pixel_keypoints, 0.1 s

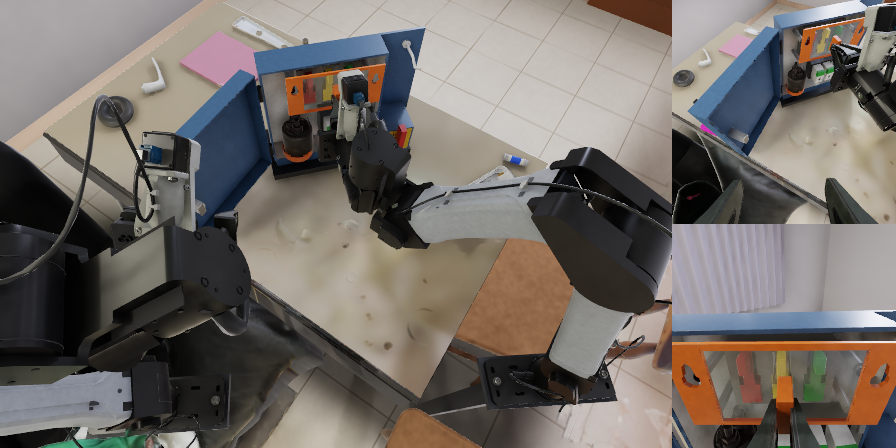R 4 -197 647, -24 -87 43, 97 -19 14, 10. L -143 -7 442, 8 -45 89, 99 10 -4, 60. Camera 693, 2 -47 -88

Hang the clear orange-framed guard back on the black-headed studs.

R520405508495320511507317509 L318585500404496500338485500
